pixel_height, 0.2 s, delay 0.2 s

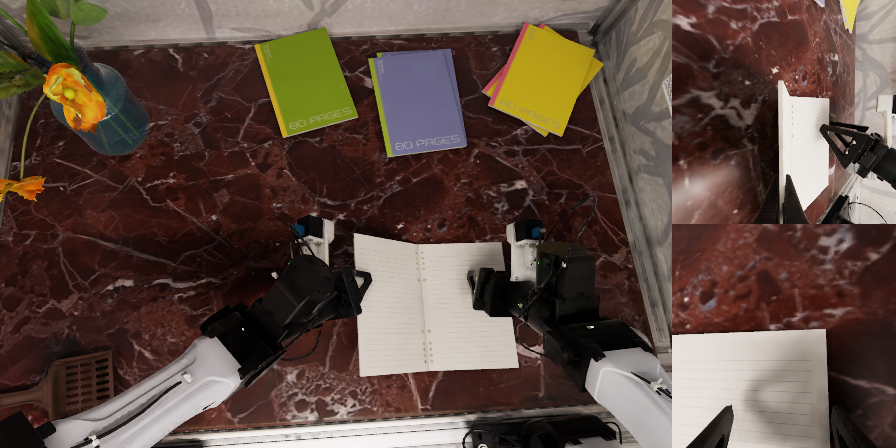R 274 737 120, -17 86 48, 98 19 0, 72. L 54 676 107, 69 61 39, 65 -76 3, 2. Camera 758, 2 96 28, 100 -2 0

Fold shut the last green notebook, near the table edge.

R499280041496503497508 L368285082495508500498
